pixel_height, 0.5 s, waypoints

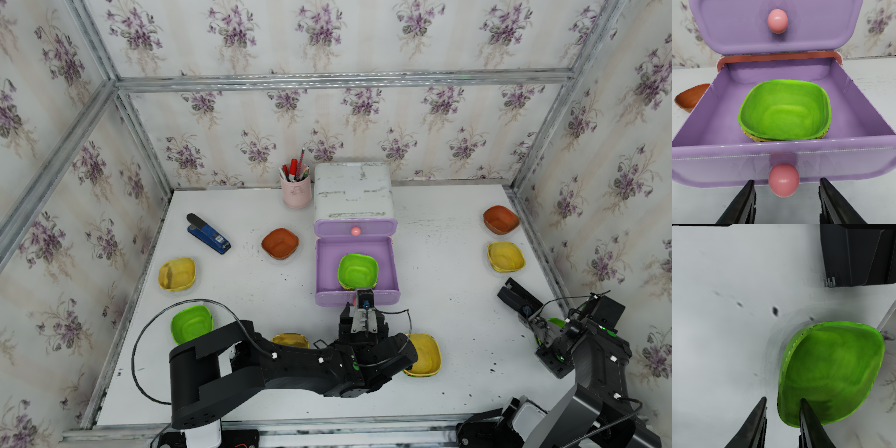R 493 829 306, 22 94 28, 80 -33 50, 26. L 54 761 384, -3 31 95, 100 2 2, 47. Camera 877, 0 77 64, 100 0 0

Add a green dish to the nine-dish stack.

R550353042502499501474 L359307116500500500501
